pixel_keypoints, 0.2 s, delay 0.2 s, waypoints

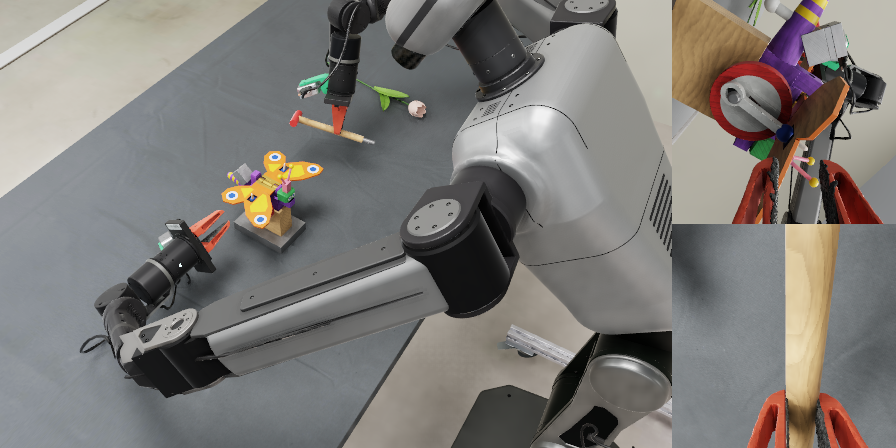R 8 -199 1355, -9 86 51, 15 -49 86, 13. L -203 -6 1165, 58 -61 54, -43 -79 -43, 18. Camera 983, 0 -67 -74

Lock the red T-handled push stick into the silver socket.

R501259489492348490493343482 L339559500382481496391509504
